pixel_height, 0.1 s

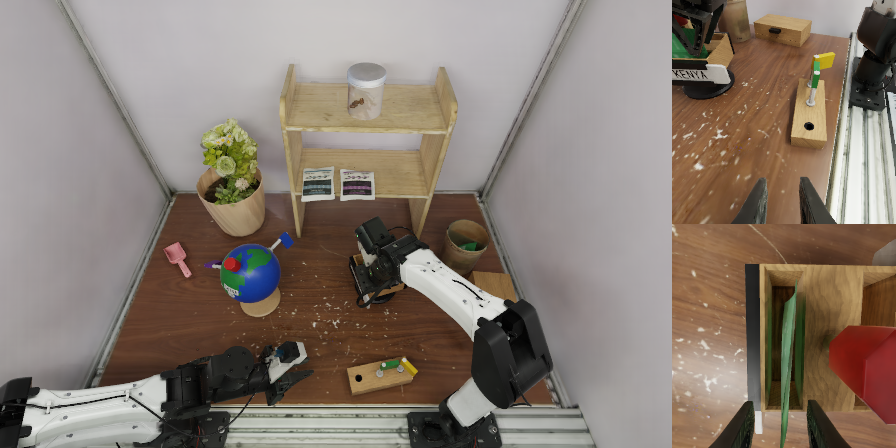R 93 762 439, -10 94 32, 96 0 30, 37. L -68 763 226, 85 43 31, 34 1 -94, 25. Camera 883, 0 77 64, 100 0 0

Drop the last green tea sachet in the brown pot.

R373280120502501501501 L306367121500500500501
